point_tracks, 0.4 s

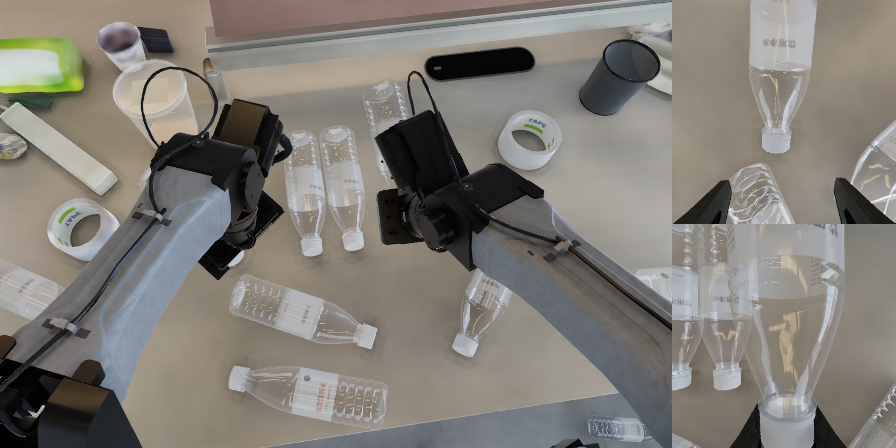R 98 -14 649, -5 -2 100, 99 -12 5, 30. L -142 19 651, -19 26 95, 64 -70 32, 74. Camera 700, 0 -40 -91
0: (428.8, 213.6, 0.529)
1: (389.2, 215.7, 0.648)
2: (425.2, 211.3, 0.650)
10: (231.5, 214.2, 0.538)
11: (256.8, 214.4, 0.666)
12: (208.8, 262.9, 0.637)

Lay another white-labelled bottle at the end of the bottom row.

0: (423.2, 227.2, 0.558)
1: (392.2, 228.2, 0.677)
2: (416.4, 225.3, 0.679)
10: (231.6, 214.9, 0.540)
11: (255.3, 215.0, 0.669)
12: (207.6, 263.2, 0.638)
